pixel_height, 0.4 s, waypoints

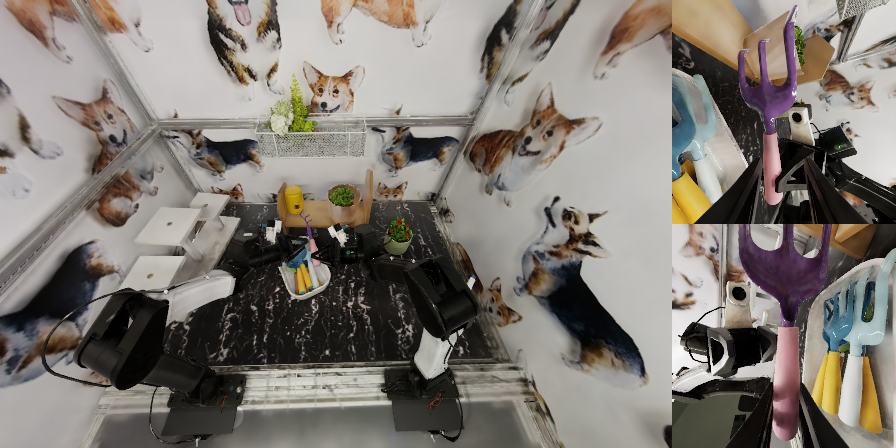R -63 637 394, -97 21 8, 23 95 23, 23. L -110 602 420, 81 25 52, 36 -93 -10, 42. Camera 790, 0 76 65, 100 0 0

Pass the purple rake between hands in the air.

R316255165504498502477 L302245185502502499501
